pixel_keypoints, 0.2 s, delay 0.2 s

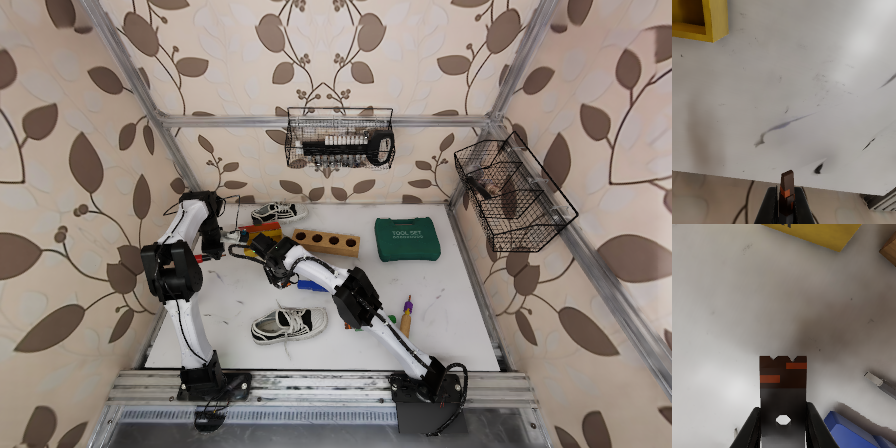R -194 181 954, -17 40 90, 88 -36 32, 29. L -418 112 939, -11 74 67, 32 66 -68, 8. Camera 912, -1 -63 -77

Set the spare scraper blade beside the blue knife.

R445575535445589536450585525 L375515499383554503379551487
